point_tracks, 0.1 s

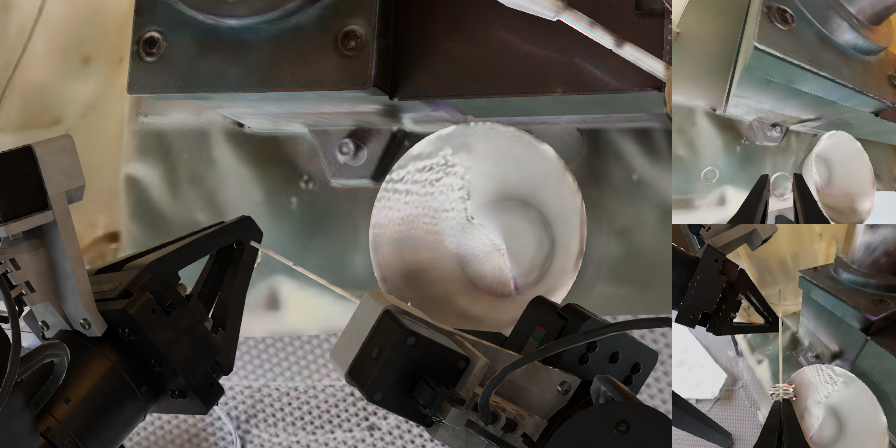R 40 52 634, -60 -42 68, 51 -85 -7, 2. L -55 9 703, 56 -64 53, 63 -8 -77, 18. Camera 722, -39 -15 -91
0: (620.7, 483.4, 0.553)
1: (411.6, 358.8, 0.635)
2: (436.7, 317.7, 0.633)
10: (66.9, 413.4, 0.640)
11: (247.8, 239.9, 0.689)
12: (204.4, 245.6, 0.718)

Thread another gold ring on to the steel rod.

0: (620.4, 483.8, 0.553)
1: (412.8, 357.1, 0.635)
2: (435.8, 319.5, 0.633)
10: (-53.0, 376.6, 0.580)
11: (183.3, 227.8, 0.630)
12: (152.5, 249.2, 0.661)
